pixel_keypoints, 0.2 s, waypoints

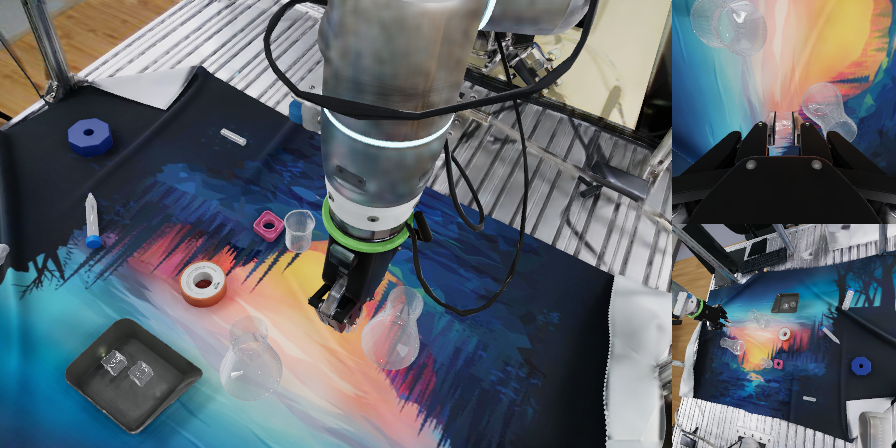R 16 108 683, -6 61 79, 55 -64 54, 19. Camera 782, 9 -60 -79

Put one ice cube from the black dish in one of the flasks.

R597509565572599565579582549
